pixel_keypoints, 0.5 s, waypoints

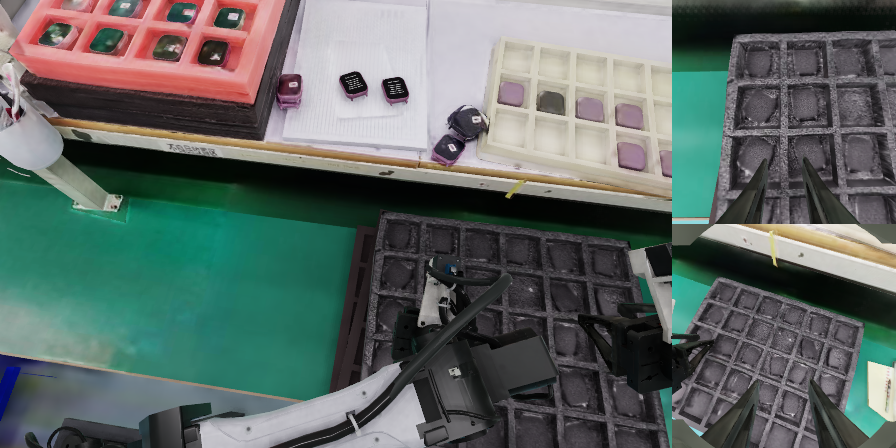R 329 113 443, -12 -19 98, 98 -19 9, 49. L 132 138 554, 9 -17 98, 99 14 -7, 33. Camera 699, 0 -40 -92

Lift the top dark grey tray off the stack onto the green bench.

R871726500742649500798630501 L596706560597646548566639545
